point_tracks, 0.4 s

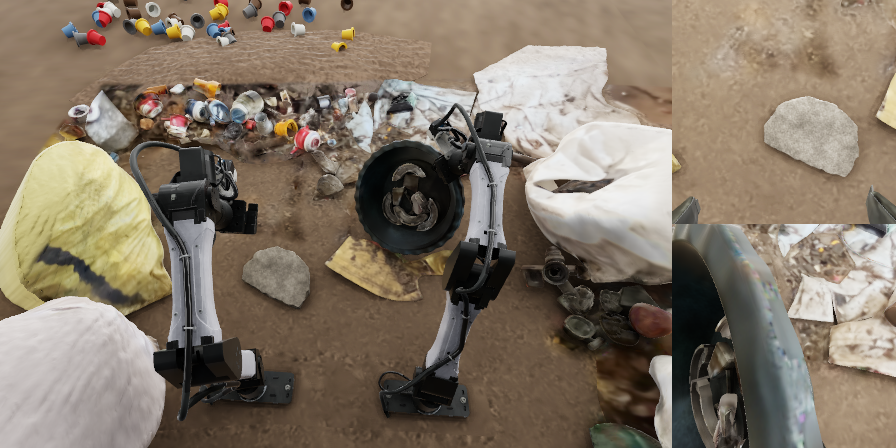R 272 -156 966, -27 -10 96, 82 -54 17, 21. L -229 -7 803, 3 11 99, 100 4 -3, 92. Camera 964, 0 -57 -82
0: (466.0, 162.3, 0.851)
1: (432.6, 169.1, 0.963)
2: (444.4, 161.3, 0.970)
10: (211.9, 213.2, 0.683)
11: (257.1, 221.9, 0.801)
12: (206.9, 219.6, 0.804)

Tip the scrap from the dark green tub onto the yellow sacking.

0: (470.3, 157.2, 0.823)
1: (435.5, 158.5, 0.931)
2: (441.3, 154.1, 0.935)
10: (211.9, 213.2, 0.683)
11: (257.1, 221.8, 0.801)
12: (206.9, 219.5, 0.804)
